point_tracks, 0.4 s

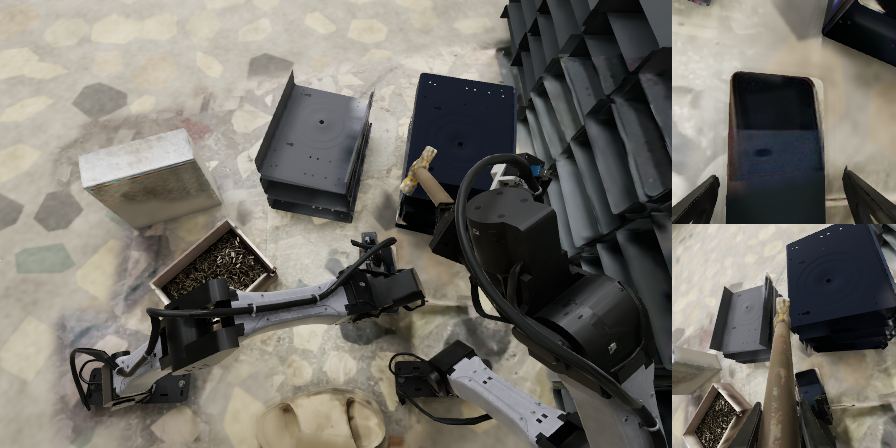R 160 -16 538, -10 -46 88, 90 34 28, 24. L 92 122 862, 21 -11 97, 97 -9 -22, 91. Camera 875, 1 -40 -91
0: (490.5, 259.5, 0.432)
1: (437.9, 207.2, 0.531)
2: (464.0, 218.3, 0.544)
10: (371.0, 294.3, 0.745)
11: (402.5, 277.5, 0.850)
12: (353.0, 280.3, 0.874)

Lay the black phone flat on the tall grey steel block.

0: (490.5, 259.4, 0.432)
1: (445.3, 210.3, 0.535)
2: (457.1, 215.3, 0.540)
10: (369.8, 294.2, 0.758)
11: (401.4, 278.3, 0.862)
12: (352.3, 280.7, 0.886)
